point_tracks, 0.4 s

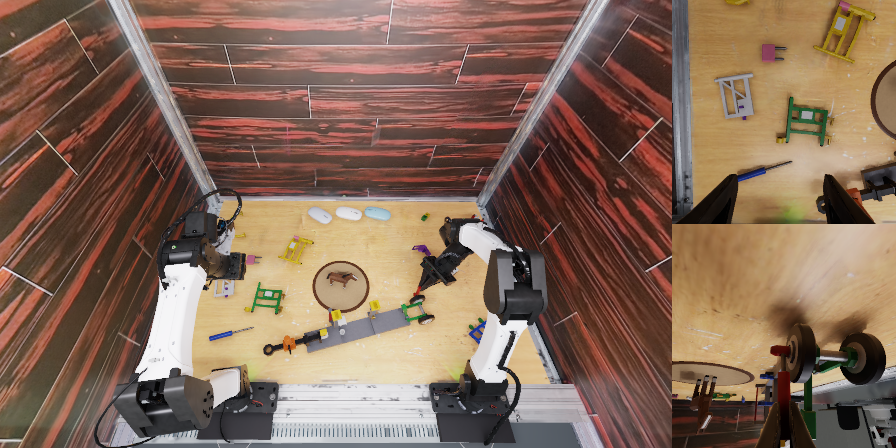R 274 197 898, -48 74 47, 49 67 -55, 9. L -281 123 766, 1 27 96, 100 0 -1, 59. Camera 911, 0 -62 -78
0: (448.4, 260.5, 0.841)
1: (419.9, 282.7, 0.906)
2: (426.0, 289.9, 0.890)
10: (212.3, 263.4, 0.650)
11: (246.1, 269.6, 0.765)
12: (216.8, 269.7, 0.766)

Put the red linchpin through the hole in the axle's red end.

0: (448.1, 261.3, 0.843)
1: (420.6, 284.2, 0.906)
2: (424.7, 289.2, 0.895)
10: (212.3, 263.3, 0.651)
11: (246.2, 269.6, 0.765)
12: (216.6, 269.6, 0.766)
